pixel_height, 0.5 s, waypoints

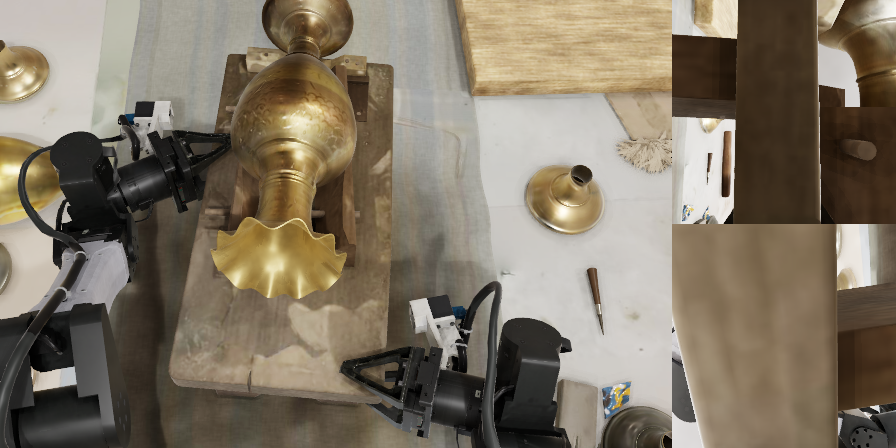R 38 727 187, -96 14 26, 10 98 -14, 36. L -119 740 482, 88 3 47, 0 -100 5, 31. Camera 970, 2 89 45, 100 -3 0

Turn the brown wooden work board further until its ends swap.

R356381247506485504464 L229159228497497499469
